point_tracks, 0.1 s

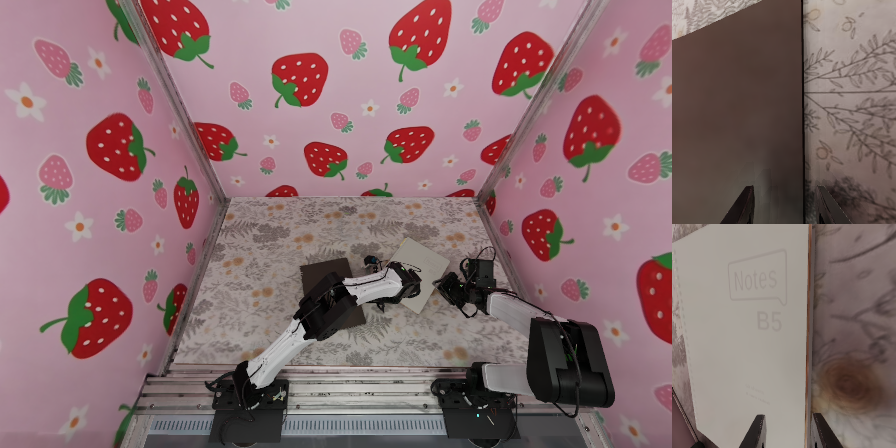R 347 211 917, -30 8 95, 64 76 13, 30. L 71 230 928, -50 17 85, 87 14 48, 40. Camera 887, -1 -63 -77
0: (465.4, 292.2, 0.802)
1: (434.3, 281.2, 0.913)
2: (443.1, 292.0, 0.920)
10: (379.1, 292.8, 0.826)
11: (364.0, 291.5, 0.942)
12: (349.6, 291.2, 0.914)

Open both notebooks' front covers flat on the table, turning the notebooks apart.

0: (463.5, 295.1, 0.812)
1: (433.4, 284.2, 0.923)
2: (442.2, 294.7, 0.929)
10: (377.8, 291.7, 0.828)
11: (364.0, 289.9, 0.946)
12: (349.3, 289.9, 0.919)
